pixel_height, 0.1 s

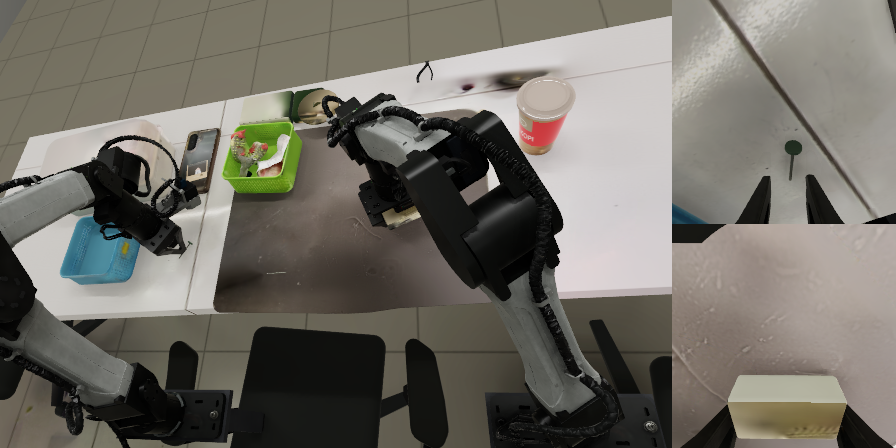R -78 691 370, 2 100 -3, 94 0 34, 68. L -540 690 362, 1 100 -1, 80 -1 -60, 24. Camera 717, -25 86 45, 96 28 0

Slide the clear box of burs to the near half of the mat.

R401210033502500500495 L177246028500500500499
